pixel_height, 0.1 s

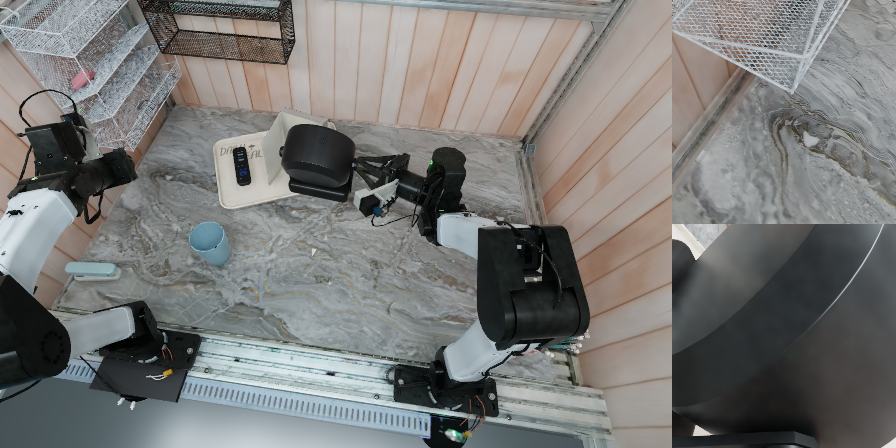R 57 550 489, -83 9 55, 4 -97 22, 24. L -483 564 502, -23 61 76, 94 -5 32, 65. Camera 760, 0 85 53, 100 0 0

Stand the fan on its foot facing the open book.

R350177172498470502476 L115166196500500500499
